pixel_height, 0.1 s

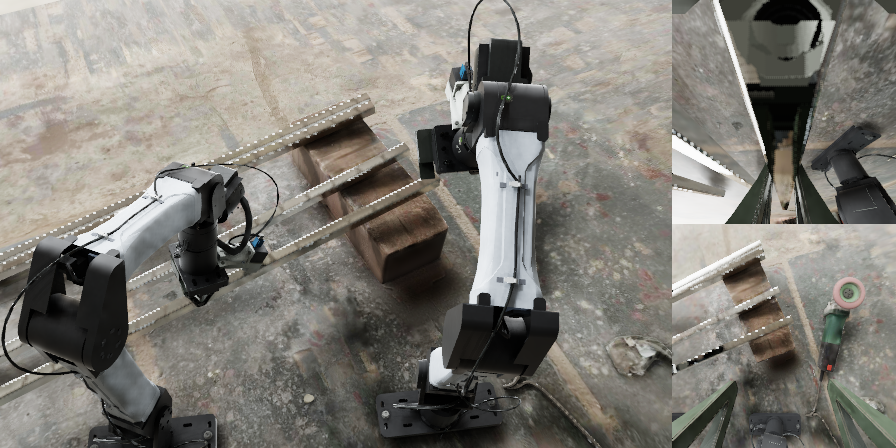R 180 646 576, -7 87 48, 99 1 12, 92. L -225 857 462, -15 98 -16, 48 -7 -88, 22. Camera 963, 0 81 58, 100 0 0

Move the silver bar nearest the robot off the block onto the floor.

L157292129507501501478
